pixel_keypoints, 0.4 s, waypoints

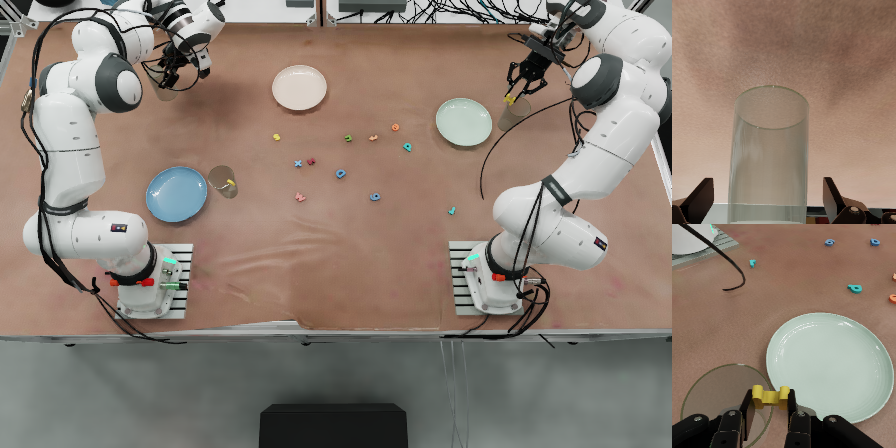R 589 -427 1289, -46 75 48, -77 -60 21, 30. L -618 -516 1353, -73 35 59, 18 93 -33, 89. Camera 1193, 1 -33 -94

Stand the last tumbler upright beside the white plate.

R700260500679314501670307499 L339256508323306506322266508
